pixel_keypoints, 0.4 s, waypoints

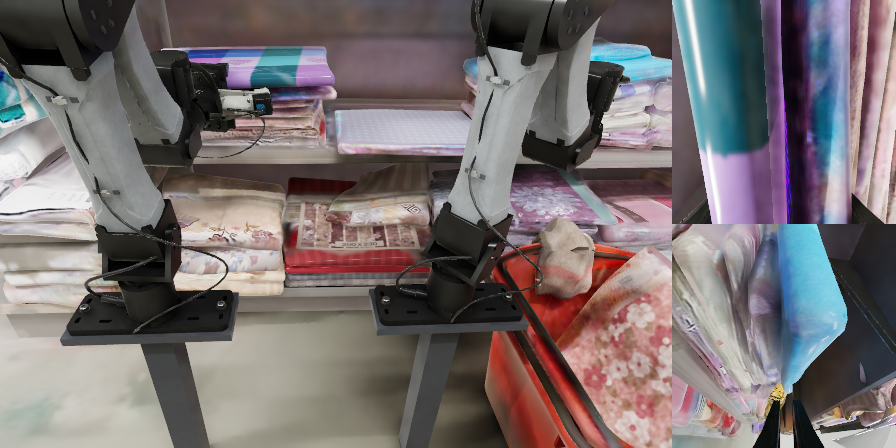R 435 -229 757, 38 -53 76, -8 -83 -54, 11. L -202 -254 755, 20 -60 77, 0 79 61, 65. Camera 319, 3 -84 -54

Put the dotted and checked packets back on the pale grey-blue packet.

R736350516722327518725307523 L360331499394326497386261502
